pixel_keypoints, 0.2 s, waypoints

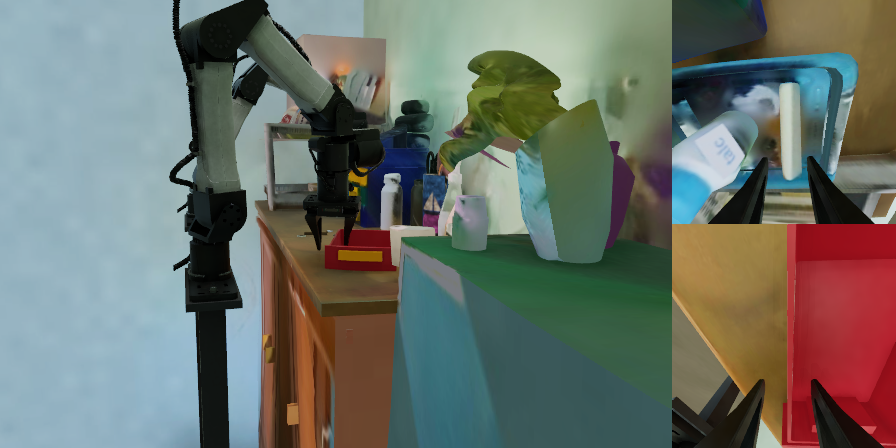R -6 38 1026, 0 97 26, 99 4 -12, 47. L 1 -114 1598, 5 99 12, -100 6 -6, 40. Camera 249, 1 -98 -17

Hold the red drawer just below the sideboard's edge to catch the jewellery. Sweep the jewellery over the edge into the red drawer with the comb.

R497442503480533503512535503 L499389500490450498508450498
